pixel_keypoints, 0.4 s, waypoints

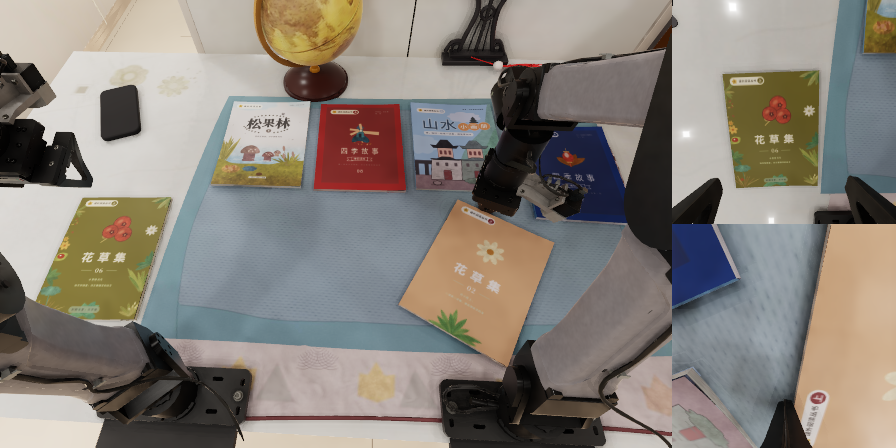R 263 -29 632, 8 49 87, -43 80 -42, 0. L -378 -61 478, 5 29 96, 100 2 -6, 92. Camera 545, -2 -51 -86

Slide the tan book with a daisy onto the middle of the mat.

R672415489646476490643489489 L130358500258433500174431500
